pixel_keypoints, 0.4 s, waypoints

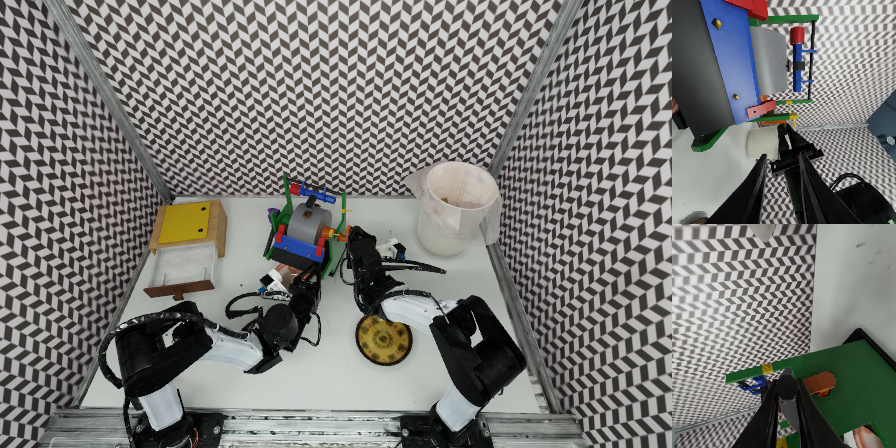R 56 23 883, -8 -60 80, -7 80 60, 17. L -49 115 817, 33 -76 55, 1 -58 -81, 34. Camera 887, -1 -63 -78

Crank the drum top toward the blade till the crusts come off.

R525567500519515507519525495 L461634500480560496481577504
